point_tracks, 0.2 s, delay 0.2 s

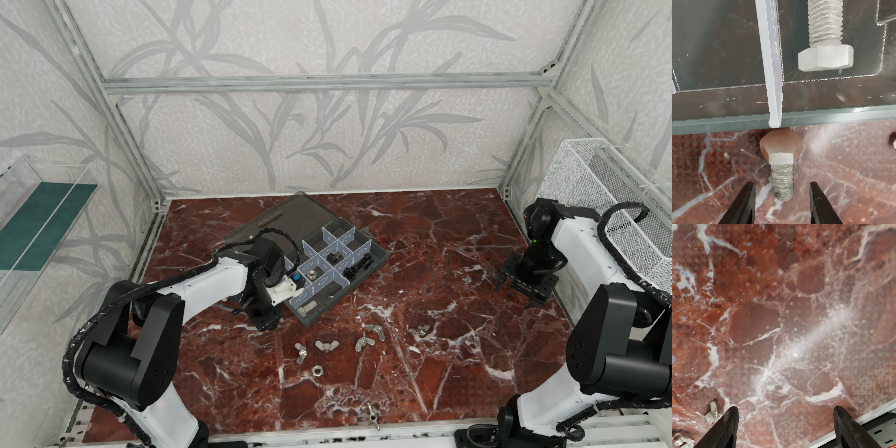R 393 160 784, -1 68 74, 75 49 -44, 59. L -160 231 845, 10 61 79, 63 57 -53, 32. Camera 816, 0 -67 -74
0: (536.1, 264.1, 0.696)
1: (496.2, 286.0, 0.802)
2: (530.6, 306.7, 0.767)
10: (255.1, 298.2, 0.751)
11: (275.1, 328.4, 0.831)
12: (263.6, 312.8, 0.859)

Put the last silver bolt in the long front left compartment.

0: (536.1, 264.1, 0.696)
1: (495.9, 285.9, 0.802)
2: (530.9, 306.9, 0.767)
10: (257.7, 300.3, 0.764)
11: (277.3, 329.7, 0.845)
12: (266.4, 314.3, 0.872)
